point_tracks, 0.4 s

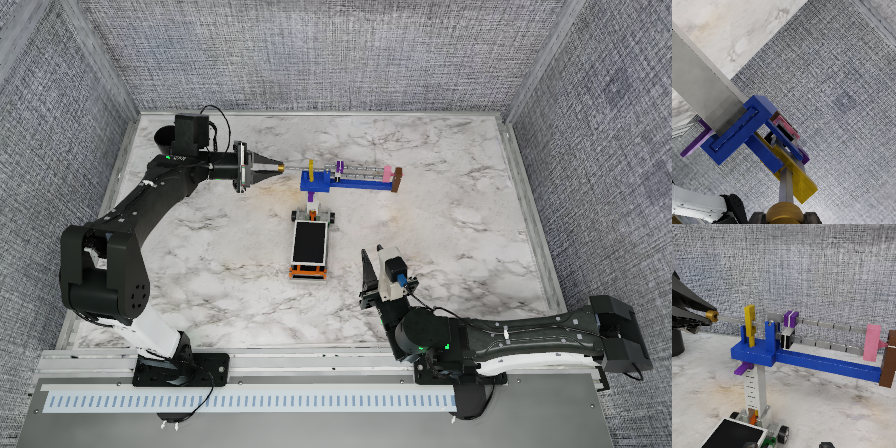R 68 55 739, -30 -85 44, 95 -25 17, 28. L -127 -122 857, 93 -2 37, 8 -96 -26, 18. Camera 923, 2 -48 -87
0: (396.2, 314.4, 0.686)
1: (360.4, 256.8, 0.735)
2: (384.3, 250.0, 0.743)
10: (219.5, 165.9, 0.813)
11: (277.4, 158.9, 0.852)
12: (276.7, 176.3, 0.862)

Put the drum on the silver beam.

0: (396.2, 314.5, 0.686)
1: (360.2, 257.0, 0.734)
2: (384.3, 250.1, 0.742)
10: (220.5, 165.5, 0.813)
11: (278.2, 162.5, 0.855)
12: (277.8, 171.8, 0.860)
